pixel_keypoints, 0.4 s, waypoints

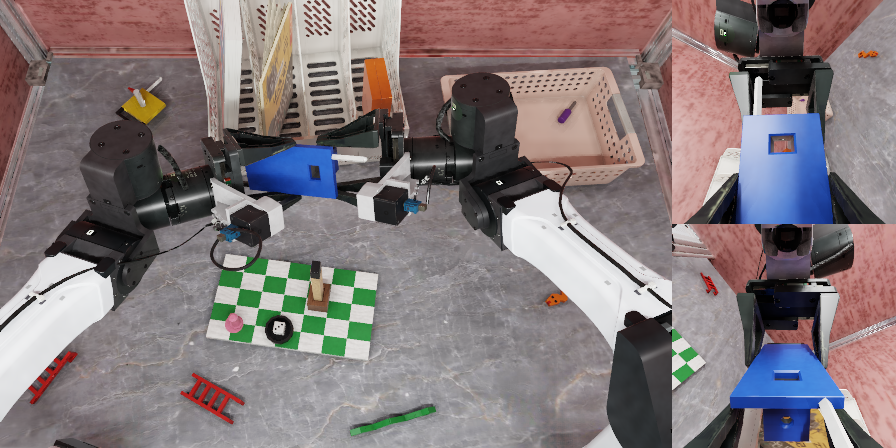R -7 -70 674, -99 3 14, -10 -84 -53, 61. L -58 -63 667, 91 -26 32, 6 84 54, 65. Camera 847, -1 -42 -91

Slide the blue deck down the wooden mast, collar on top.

R591401509494452511487357508 L351459500453445484450396517
